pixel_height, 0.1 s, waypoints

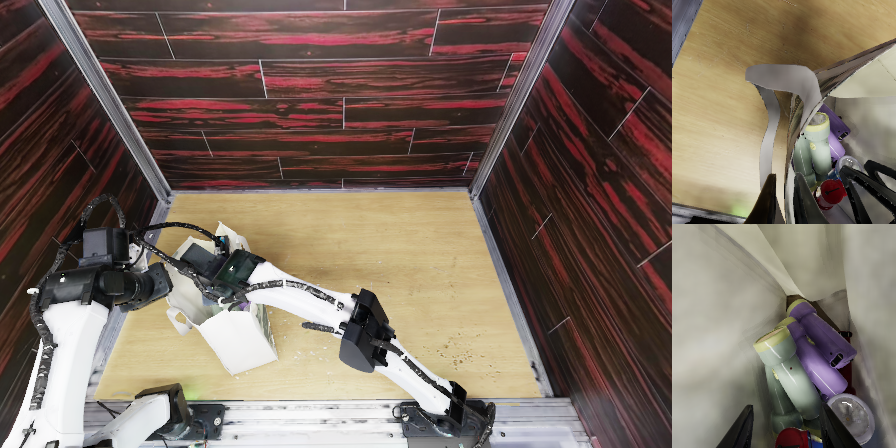R -273 708 369, -37 85 37, 91 27 30, 47. L -386 653 347, 3 88 47, 90 -23 36, 11. Camera 886, -1 78 63, 100 1 0

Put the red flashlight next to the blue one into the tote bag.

R216265313523495525501 L165287233501500500521
